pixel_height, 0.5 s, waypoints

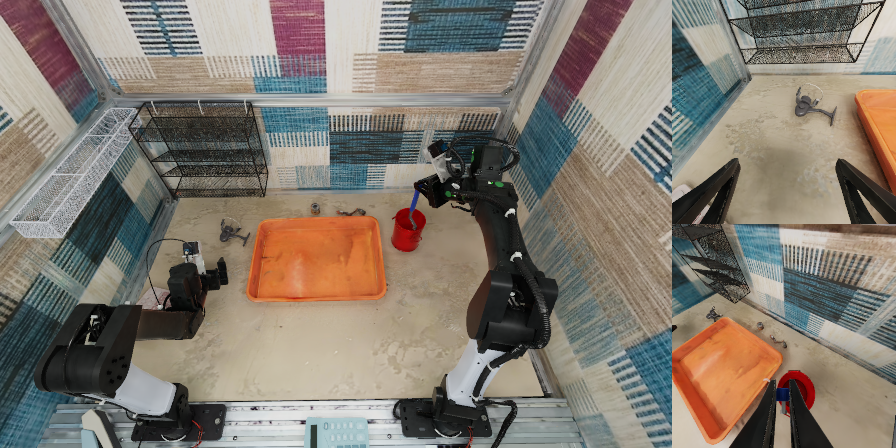R 214 585 605, -55 50 67, 79 6 61, 15. L -393 781 490, -19 38 90, 98 11 16, 99. Camera 869, -1 78 63, 100 1 0

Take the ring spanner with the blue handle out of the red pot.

R422205302514507504493 L204263088
